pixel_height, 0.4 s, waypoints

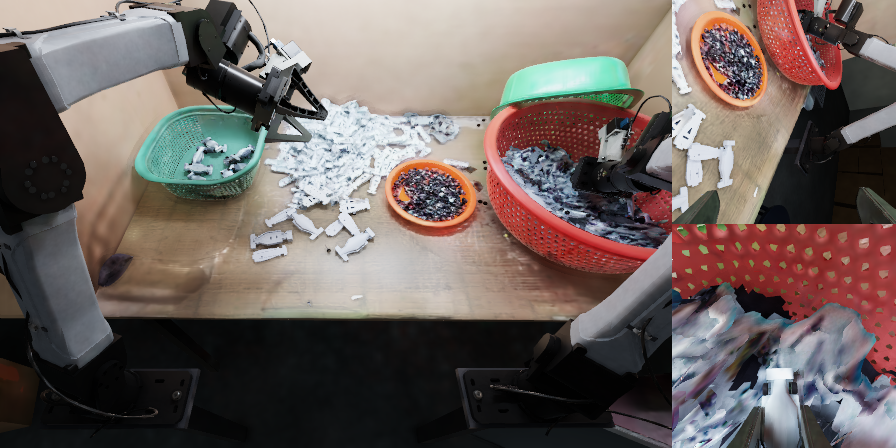R 540 503 506, 16 72 67, 97 1 -25, 25. L -39 323 447, 89 44 -13, 34 -83 -44, 86. Camera 549, 0 80 60, 100 0 0

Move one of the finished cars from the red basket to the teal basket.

R597160099510501493493 L312125226500500500501
